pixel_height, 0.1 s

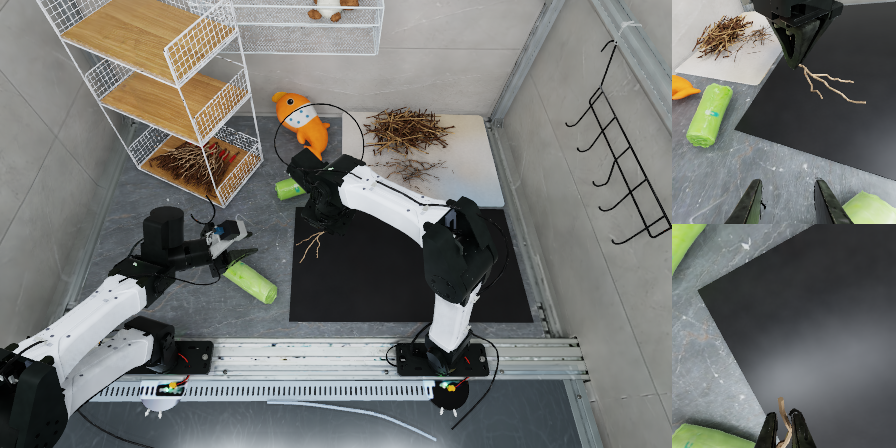R -3 770 452, -6 98 21, 90 14 -41, 8. L -171 749 391, 81 41 42, 37 21 -91, 34. Camera 891, 2 86 51, 100 -3 0

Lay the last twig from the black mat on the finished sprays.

R318214138512491502492 L250243143502494500501
